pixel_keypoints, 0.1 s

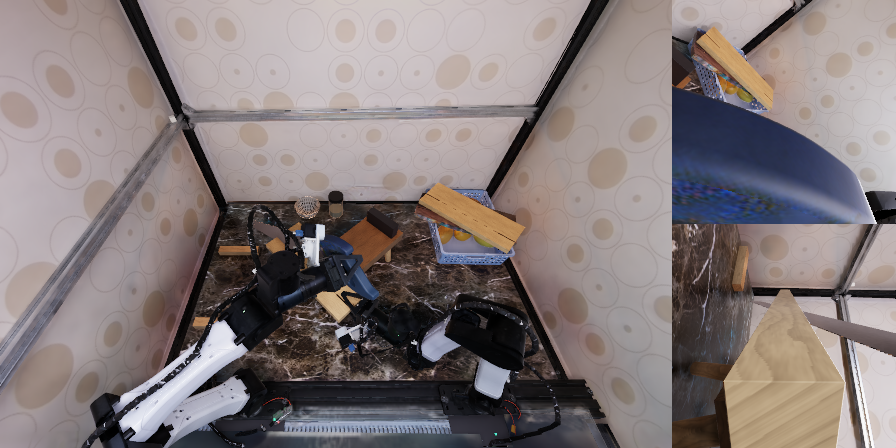R 29 213 805, -78 -47 41, -1 -64 -77, 19. L 39 83 620, 82 -33 46, 42 -19 -89, 28. Camera 891, -1 -65 -76

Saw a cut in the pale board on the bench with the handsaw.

R545649504510613495510608513 L469588498517552517513553476
